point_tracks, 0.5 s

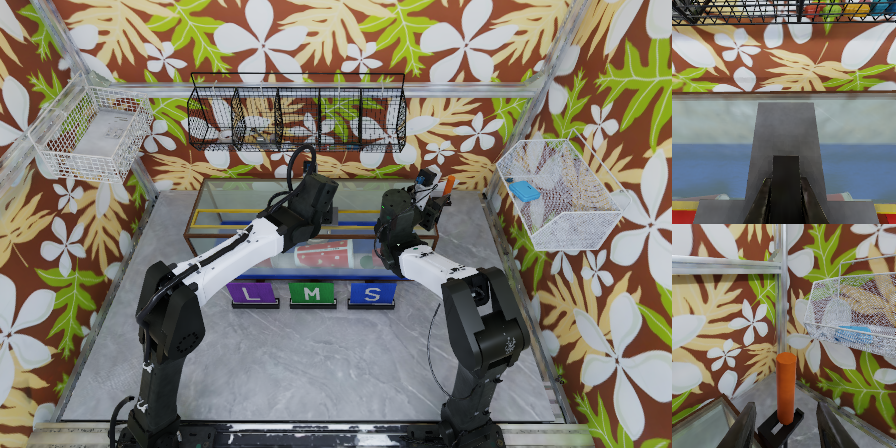R 245 -75 854, 74 -52 42, 67 57 -47, 43. L -59 -59 896, 0 -33 94, 100 2 1, 16. Camera 895, 0 -63 -77
0: (405.3, 218.3, 0.803)
1: (428.0, 185.8, 0.869)
2: (449.2, 199.7, 0.839)
10: (309.3, 215.3, 0.782)
11: (319.8, 200.7, 0.896)
12: (305.5, 200.5, 0.896)

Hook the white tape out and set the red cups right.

0: (405.3, 218.3, 0.803)
1: (428.0, 185.7, 0.869)
2: (449.3, 199.7, 0.839)
10: (287.1, 215.9, 0.718)
11: (301.3, 198.2, 0.829)
12: (292.8, 197.8, 0.830)
